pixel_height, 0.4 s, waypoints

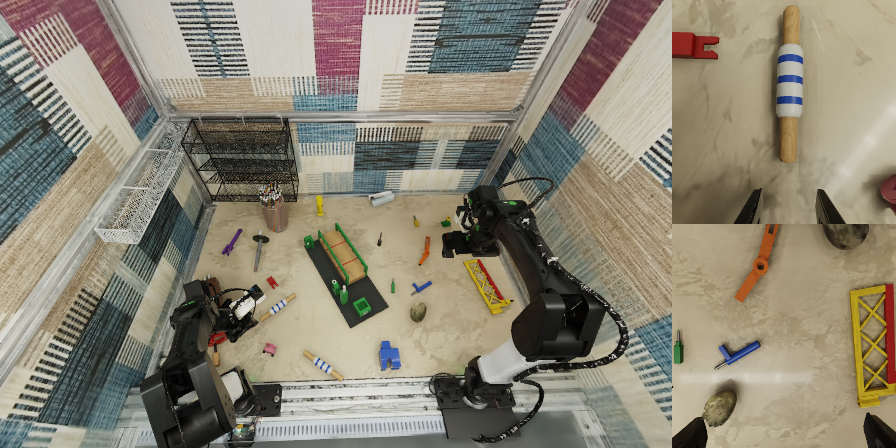R 362 700 449, 0 98 20, 100 0 3, 94. L -255 831 305, 39 85 34, 66 0 -75, 33. Camera 889, 0 78 63, 100 0 0

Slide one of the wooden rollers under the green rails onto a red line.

R461254189 L255316041503498501499
